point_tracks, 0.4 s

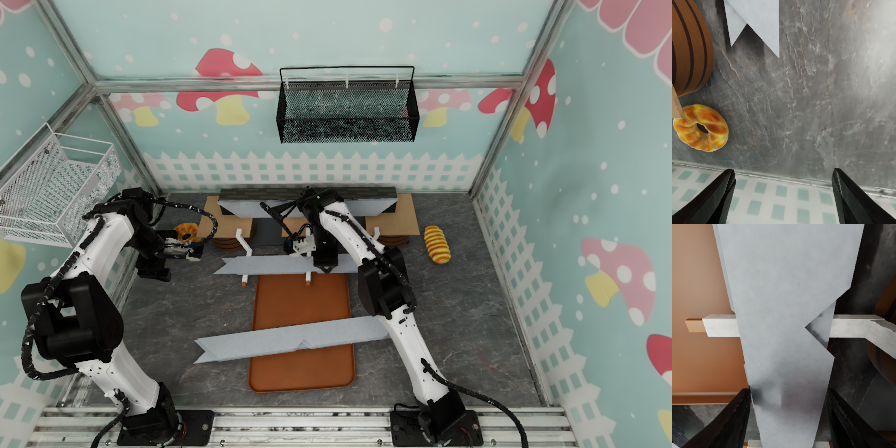R -28 107 991, 1 63 77, -3 -77 63, 59. L -444 104 897, -1 50 86, 1 86 -50, 78. Camera 894, 0 -63 -78
0: (324.9, 235.5, 0.898)
1: (326.7, 271.8, 0.966)
2: (326.4, 249.2, 1.016)
10: (147.8, 242.7, 0.793)
11: (164.9, 280.6, 0.872)
12: (173.6, 246.6, 0.921)

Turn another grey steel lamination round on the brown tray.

0: (324.7, 236.2, 0.901)
1: (326.4, 271.7, 0.970)
2: (326.2, 250.7, 1.017)
